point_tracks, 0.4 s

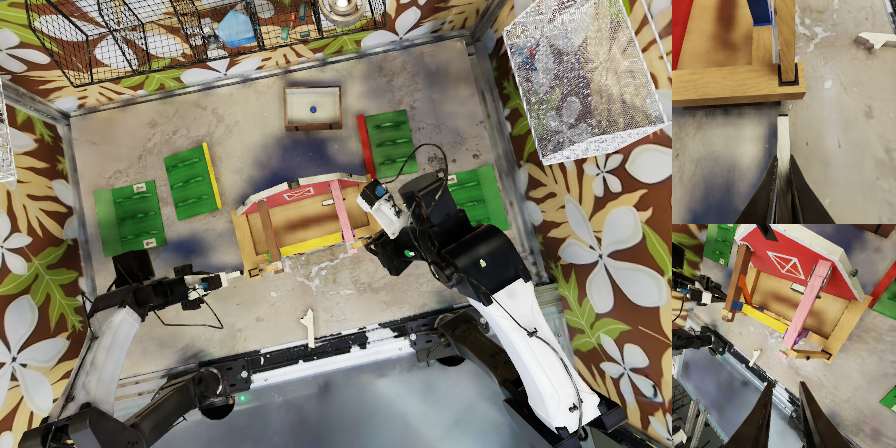R 72 35 613, -50 5 87, 70 -56 44, 26. L -286 133 808, 62 -12 78, 23 97 -3, 12. Camera 867, 0 -8 -100
0: (421.6, 242.7, 0.510)
1: (366.8, 250.0, 0.604)
2: (382.8, 235.5, 0.623)
10: (169.6, 292.3, 0.715)
11: (220.5, 284.6, 0.808)
12: (217.7, 272.0, 0.809)

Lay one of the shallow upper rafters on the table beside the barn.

0: (421.6, 242.7, 0.510)
1: (366.9, 249.8, 0.604)
2: (382.7, 235.7, 0.623)
10: (174.4, 293.6, 0.737)
11: (222.8, 285.4, 0.830)
12: (221.1, 277.6, 0.832)
